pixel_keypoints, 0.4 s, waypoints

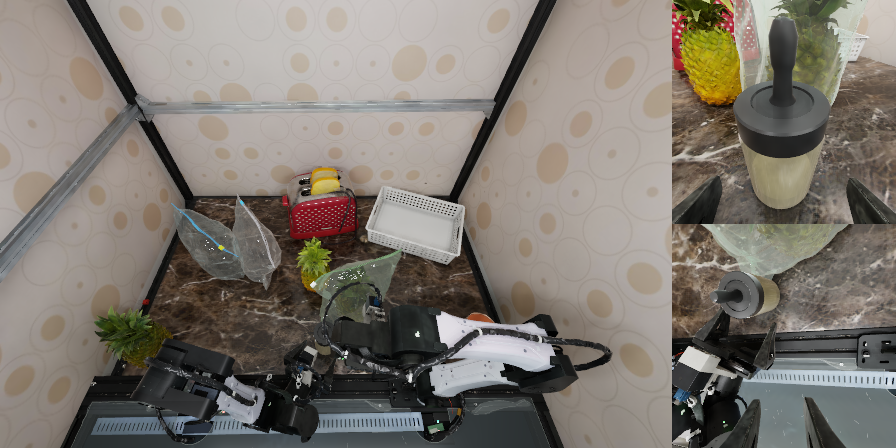R 52 296 625, -24 50 83, 96 24 13, 33. L -48 360 775, 43 -53 73, 90 34 -29, 92. Camera 883, 1 -64 -77

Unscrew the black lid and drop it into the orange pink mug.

R542686500513693501533699499 L469743544507692536469667529
